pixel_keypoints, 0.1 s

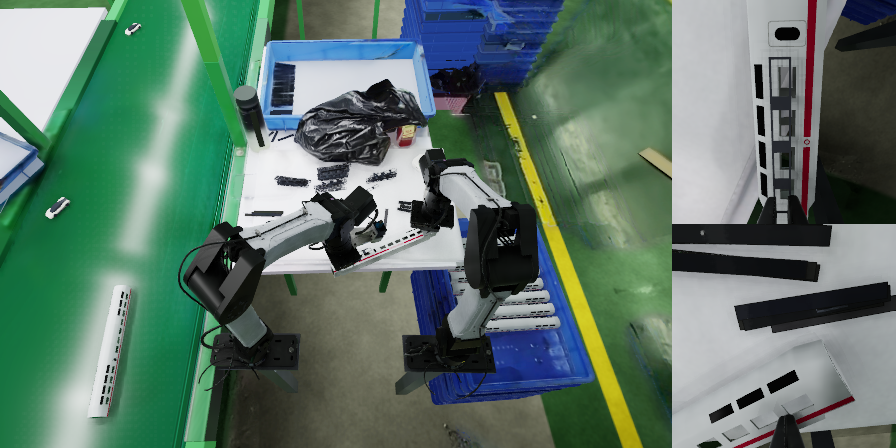R 234 18 975, 0 51 86, 99 14 -8, 0. L 17 87 926, 11 44 89, 40 80 -44, 9. Camera 921, -1 -49 -87

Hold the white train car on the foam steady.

R598475509584511508591512508 L502527510508561510505551507
